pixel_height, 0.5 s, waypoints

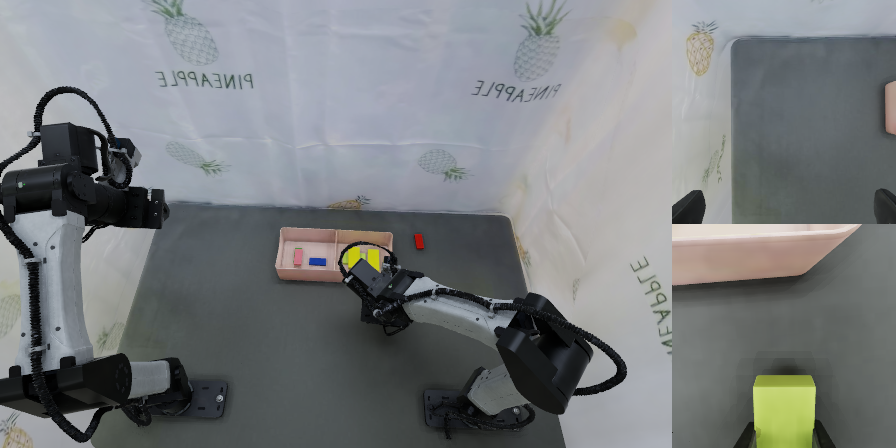R 120 889 309, 3 97 25, 99 0 -12, 28. L -353 619 405, 3 89 46, 100 -1 -5, 93. Camera 926, 1 85 52, 100 -2 0

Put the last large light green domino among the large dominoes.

R386286111495496492472 L139211307500500500501
